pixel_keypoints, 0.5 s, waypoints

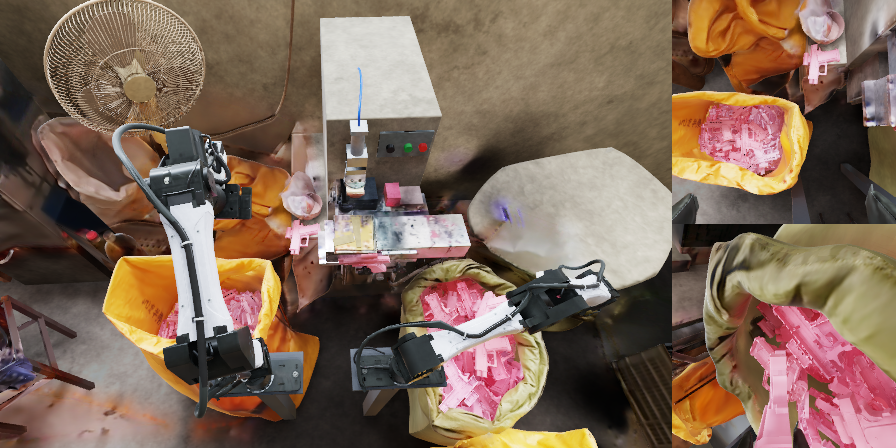R 527 218 1084, -51 8 85, 56 78 27, 19. L -236 -36 755, -4 7 100, 100 0 4, 92. Camera 888, 1 -55 -84

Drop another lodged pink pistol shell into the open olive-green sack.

R709627528668614526670620522 L370462500
